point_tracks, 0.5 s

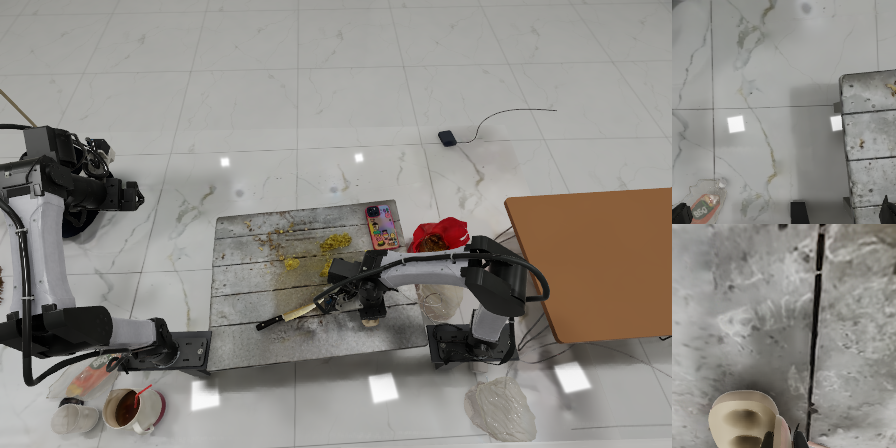R 89 232 940, 3 56 83, -12 -82 56, 8. L -490 -55 791, -1 5 100, 100 -2 1, 92. Camera 956, 0 -51 -86
0: (371.3, 292.8, 0.841)
1: (369.9, 315.4, 0.933)
2: (368.2, 305.5, 0.948)
10: (80.9, 191.9, 0.671)
11: (143.8, 199.2, 0.792)
12: (93.8, 200.1, 0.790)

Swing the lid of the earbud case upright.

0: (371.3, 292.6, 0.839)
1: (369.6, 314.0, 0.933)
2: (368.1, 305.4, 0.946)
10: (80.9, 191.9, 0.671)
11: (143.8, 199.1, 0.792)
12: (93.8, 200.1, 0.790)
